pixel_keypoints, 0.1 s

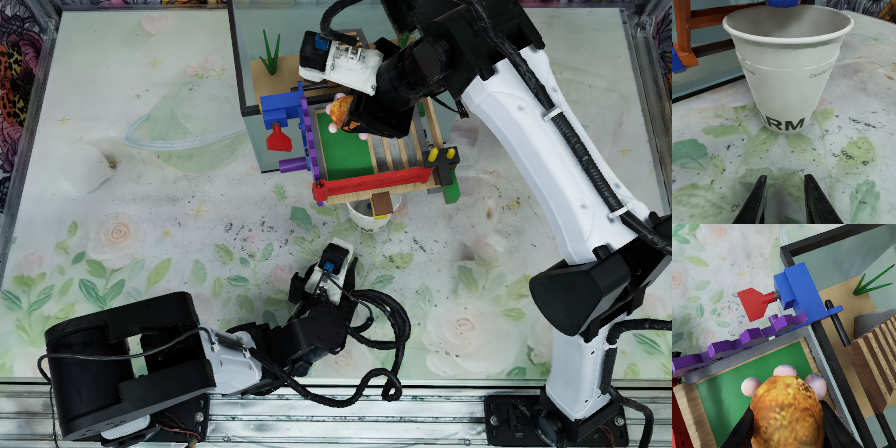R 23 -146 686, -49 13 86, 23 -93 27, 42. L 12 58 837, 40 -67 63, 91 39 -15, 28. Camera 844, -2 -34 -94

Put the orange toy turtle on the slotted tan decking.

R566289525509379517514322519 L475645500521564501495547500
